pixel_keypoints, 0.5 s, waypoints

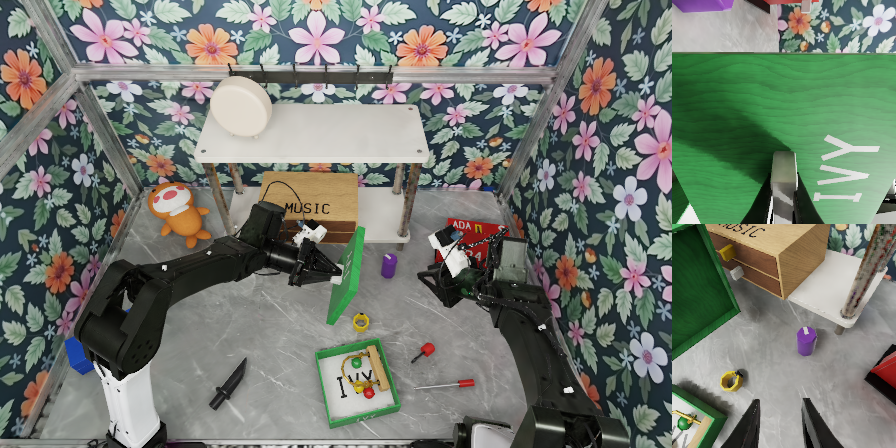R 196 105 822, -57 -9 82, 77 -39 50, 31. L -3 106 831, 94 30 13, 29 -59 -75, 14. Camera 883, 1 -64 -76

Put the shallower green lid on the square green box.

R673556544630559572653558551 L459613385500639480493645459
